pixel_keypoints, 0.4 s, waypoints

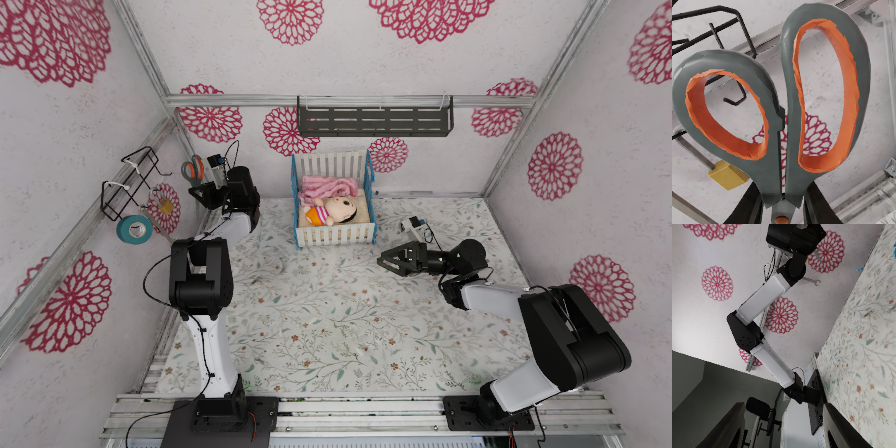R 120 83 658, -100 -8 -2, -5 35 94, 57. L -415 -103 795, -96 -20 20, 26 -39 88, 30. Camera 804, -1 -64 -77

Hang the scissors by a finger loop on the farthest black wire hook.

R596556501553544496545556506 L392460502359449482354452515
